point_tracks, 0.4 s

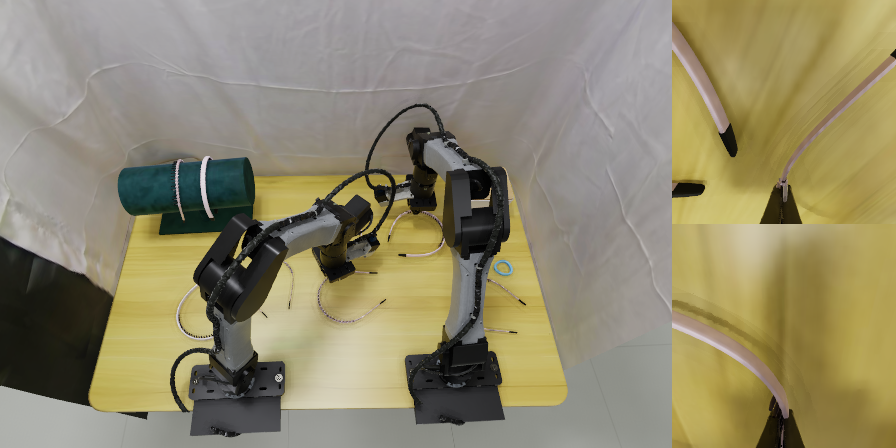R 210 -36 1064, 2 53 85, -2 -85 53, 5. L -8 119 973, -1 52 85, 45 77 -46, 2. Camera 925, 0 -51 -86
0: (423.4, 181.8, 0.962)
1: (416.6, 214.0, 1.057)
2: (415.4, 206.3, 1.070)
10: (333.2, 250.2, 0.871)
11: (334.8, 277.4, 0.968)
12: (330.8, 269.9, 0.978)

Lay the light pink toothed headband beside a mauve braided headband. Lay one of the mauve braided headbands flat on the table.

0: (425.9, 174.4, 0.936)
1: (418.4, 207.0, 1.033)
2: (417.5, 200.6, 1.044)
10: (331.5, 244.8, 0.843)
11: (333.8, 272.5, 0.941)
12: (330.0, 265.5, 0.950)
